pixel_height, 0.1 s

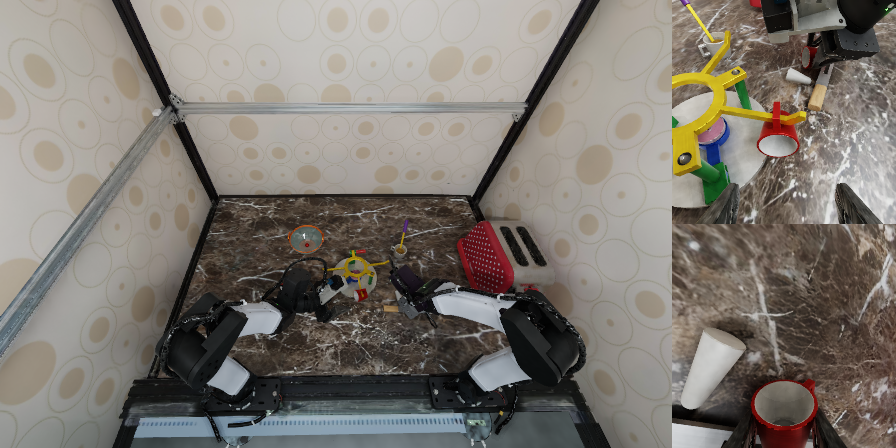R 273 857 384, 23 87 43, 78 -43 45, 37. L 30 804 360, 85 45 27, 31 -1 -95, 62. Camera 885, 1 77 63, 100 -1 0

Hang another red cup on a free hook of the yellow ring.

R416299028500500500493 L342298091500501499501
